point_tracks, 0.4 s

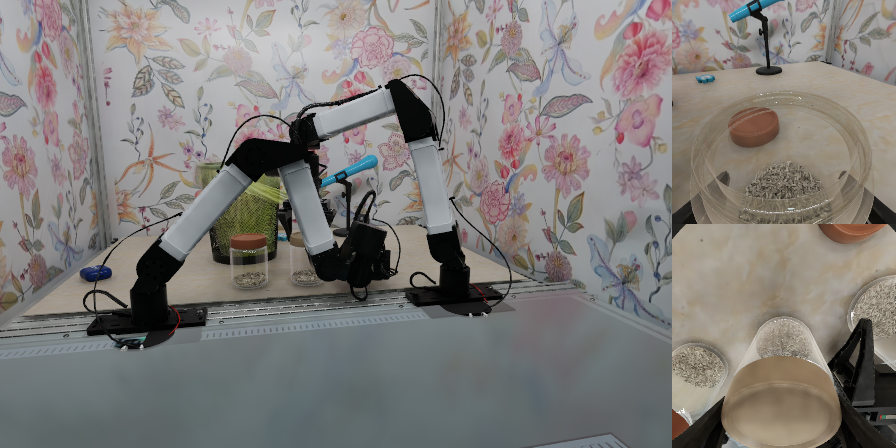R -67 31 1004, 0 98 19, 99 3 -14, 84. L 63 87 1039, 9 -7 99, 100 3 -9, 86. Camera 331, 0 -98 -19
0: (307.0, 186.6, 0.981)
1: (286.2, 236.4, 1.011)
2: (329.1, 237.9, 0.997)
10: (360.1, 268.0, 0.919)
11: (383.7, 260.3, 1.034)
12: (340.3, 258.4, 1.043)

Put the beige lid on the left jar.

0: (308.0, 184.3, 0.979)
1: (284.2, 233.9, 1.010)
2: (331.7, 236.1, 0.994)
10: (359.4, 268.4, 0.913)
11: (385.7, 261.1, 1.026)
12: (338.6, 258.9, 1.038)
